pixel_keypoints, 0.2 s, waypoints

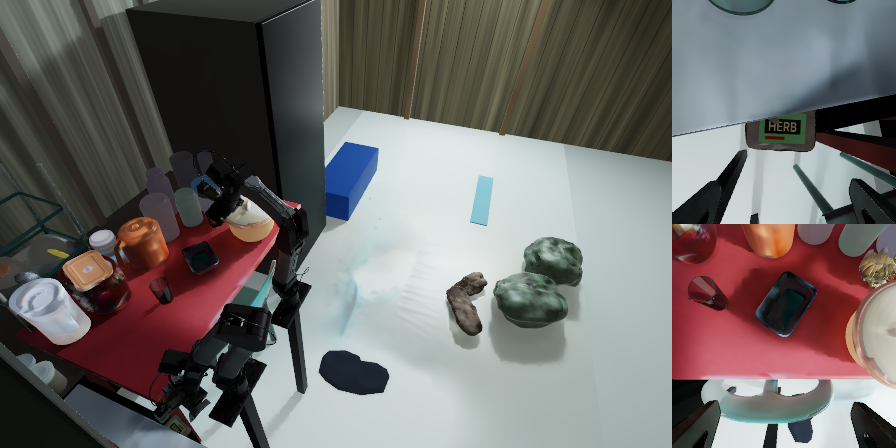R -413 -26 1313, -47 51 72, 38 -62 69, 92. L -484 582 1149, -37 87 33, -84 -47 28, 92. Camera 1176, 0 -75 -66

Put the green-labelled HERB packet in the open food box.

R394461500 L358740504337764508365798505
